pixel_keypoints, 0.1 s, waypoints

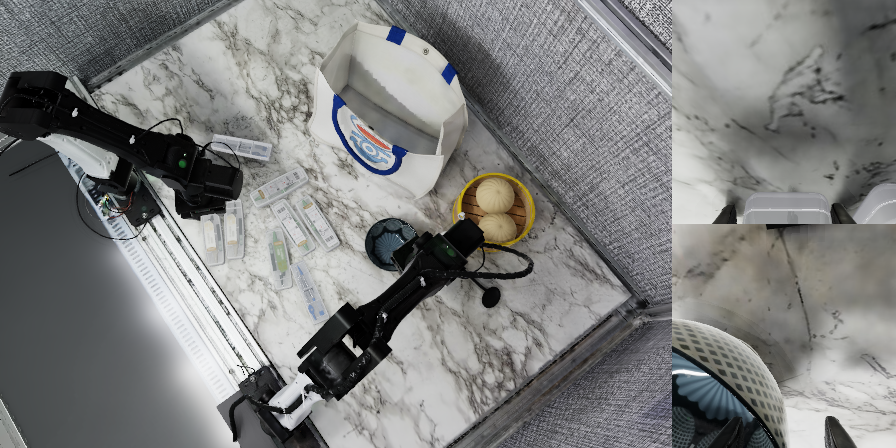R 147 86 1135, -16 6 98, 57 82 4, 40. L -280 -23 1199, 1 42 91, 99 -16 6, 48. Camera 1167, 0 -26 -97

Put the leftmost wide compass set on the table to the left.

R588564499563546500577577499 L360446500388481499361488500
